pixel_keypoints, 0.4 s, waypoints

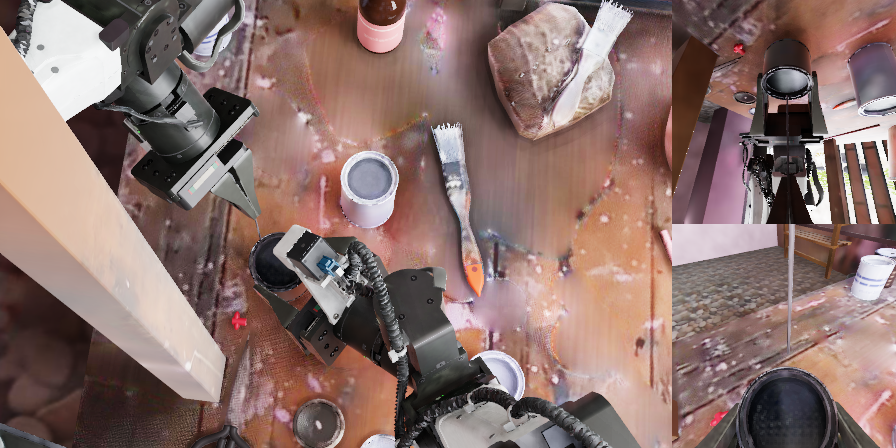R -49 43 955, -74 -44 50, 61 -75 24, 60. L -77 -16 851, 46 62 64, 64 -73 24, 0. Camera 980, 0 -28 -96

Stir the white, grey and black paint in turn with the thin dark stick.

R539649495424588495469511491 L333330500417463499406482501
